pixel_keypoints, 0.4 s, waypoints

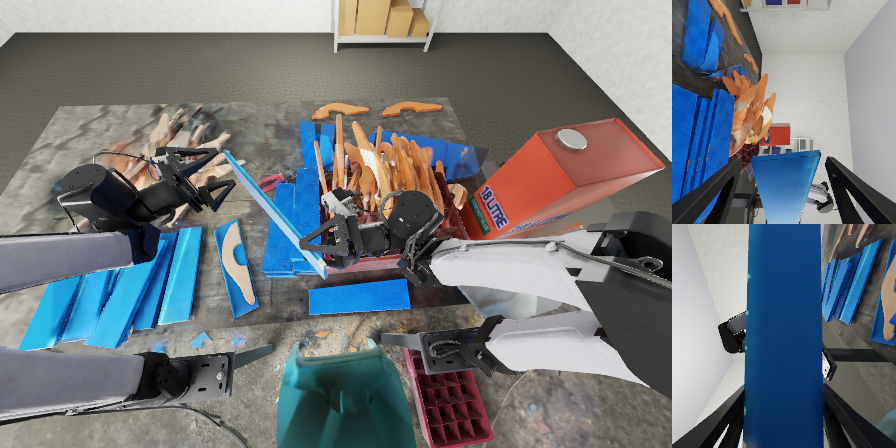R -50 46 397, -98 16 -11, -4 41 91, 73. L -242 -114 462, 78 -54 32, 6 -45 -89, 91. Camera 690, 4 -43 -90

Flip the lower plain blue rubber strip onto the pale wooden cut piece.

R498547476431553629453563565 L266476306338399392347453407
